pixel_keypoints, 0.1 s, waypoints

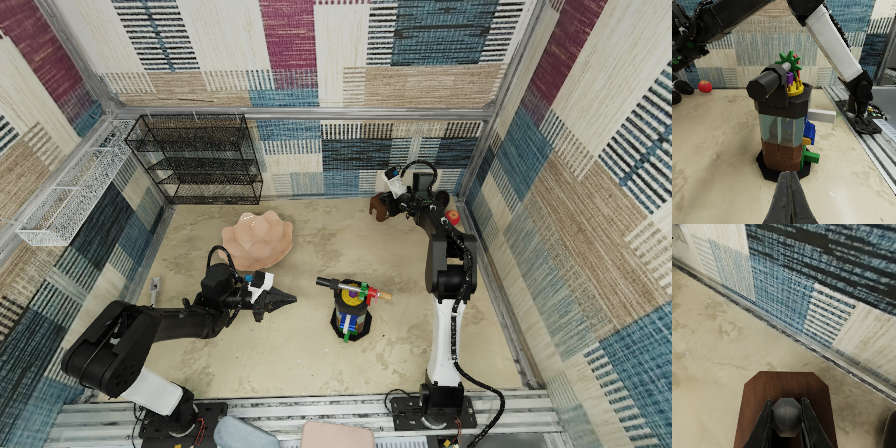R 166 -90 1073, -52 -21 83, 80 -48 37, 20. L -114 193 803, 100 3 6, 1 77 -63, 0. Camera 893, -1 -64 -77

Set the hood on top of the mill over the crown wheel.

R573470504545466506551460502 L409611502456617500456606500
